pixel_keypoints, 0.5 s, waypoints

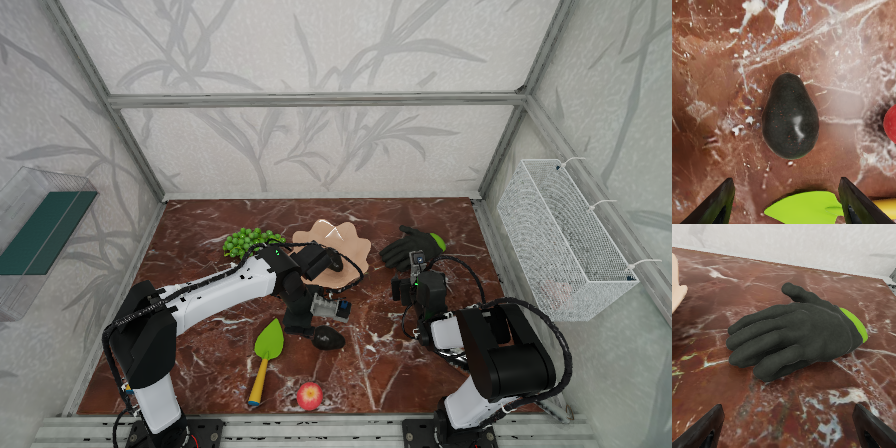R 219 144 952, 1 -40 92, 99 -13 -7, 94. L -55 237 824, 26 67 70, -19 74 -64, 72. Camera 886, -1 -64 -76

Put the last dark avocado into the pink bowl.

R587615500 L474636567483703554493640565
